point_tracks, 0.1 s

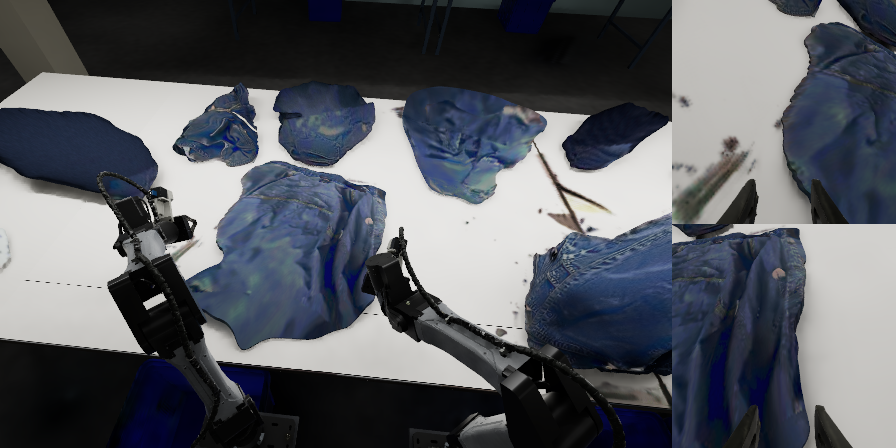R 112 122 837, -3 -22 97, 95 28 10, 37. L -416 1 912, 11 -21 97, 96 -21 -16, 37. Camera 858, 3 -63 -78
0: (388.6, 291.3, 0.720)
1: (369.1, 268.4, 0.834)
2: (390.2, 274.4, 0.840)
10: (160.2, 235.0, 0.796)
11: (196.5, 222.3, 0.908)
12: (178.4, 226.6, 0.916)

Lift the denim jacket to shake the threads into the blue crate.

0: (388.6, 291.3, 0.720)
1: (369.1, 268.3, 0.834)
2: (390.2, 274.4, 0.840)
10: (160.6, 235.4, 0.798)
11: (196.8, 223.0, 0.910)
12: (178.5, 227.5, 0.919)
